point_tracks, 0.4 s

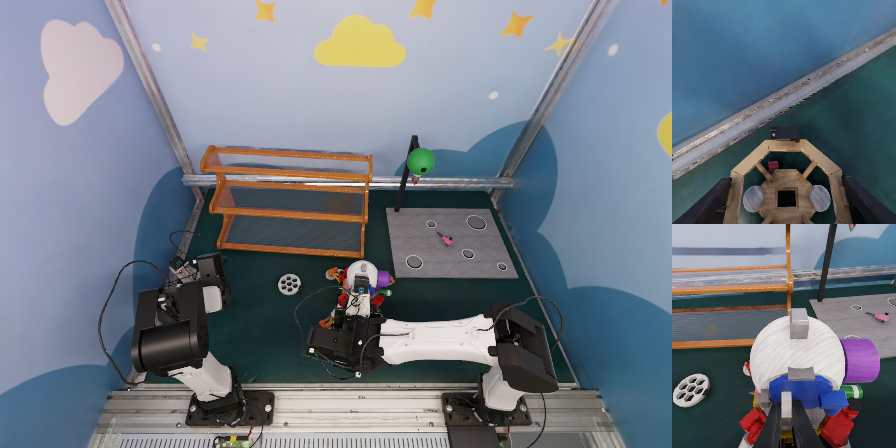R 53 171 765, 9 -51 85, 99 11 -4, 6. L -424 186 917, -71 7 71, 52 -63 58, 78. Camera 882, 2 -64 -77
0: (356.2, 333.7, 0.662)
1: (352.4, 293.2, 0.765)
2: (363.1, 294.5, 0.764)
10: (208.6, 290.7, 0.832)
11: (204.3, 275.3, 0.945)
12: (178.1, 300.1, 0.889)

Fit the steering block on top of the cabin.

0: (356.6, 333.6, 0.661)
1: (349.8, 293.1, 0.765)
2: (366.0, 294.8, 0.763)
10: (208.6, 290.7, 0.832)
11: (202.2, 277.2, 0.941)
12: (180.4, 297.9, 0.894)
